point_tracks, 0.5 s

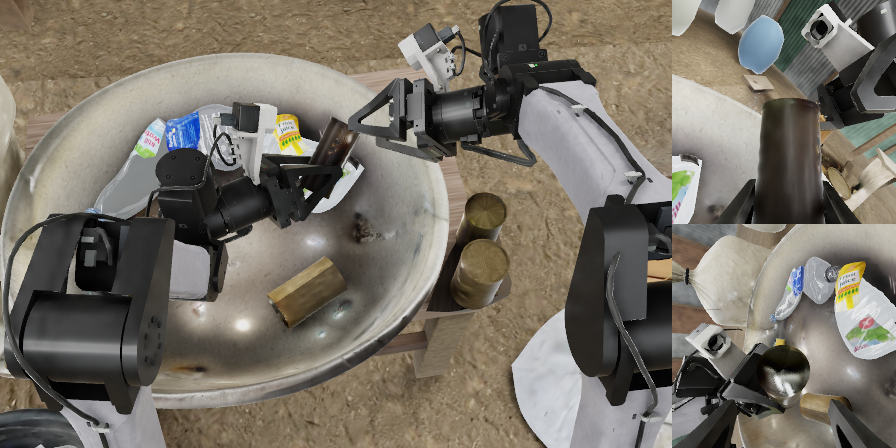R 45 -113 763, -87 8 49, 50 16 85, 69. L -15 -69 791, 88 -39 28, 41 29 -86, 44. Camera 863, -2 -46 -89
0: (468.9, 114.5, 0.704)
1: (355.6, 120.0, 0.725)
2: (388.6, 140.8, 0.801)
10: (236.5, 205.6, 0.757)
11: (334.7, 174.8, 0.763)
12: (314.7, 163.7, 0.819)

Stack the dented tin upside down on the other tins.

0: (441.0, 118.3, 0.719)
1: (331.2, 123.3, 0.742)
2: (366.5, 141.1, 0.818)
10: (236.6, 205.9, 0.757)
11: (327.5, 171.2, 0.783)
12: (321.3, 167.8, 0.800)
